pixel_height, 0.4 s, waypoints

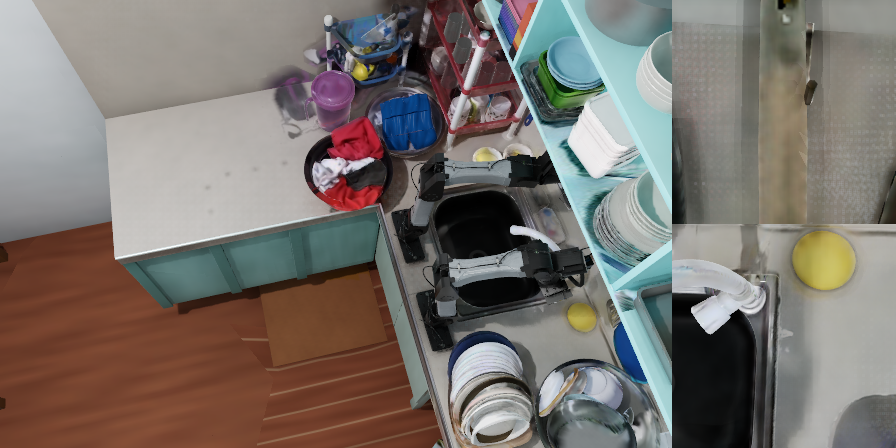R 606 1501 536, 46 88 12, 25 0 -97, 92. L 752 1385 831, 98 12 18, 18 -7 -98, 16. Camera 1964, 0 90 43, 100 0 0

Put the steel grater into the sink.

R553281463 L600166581511494492484
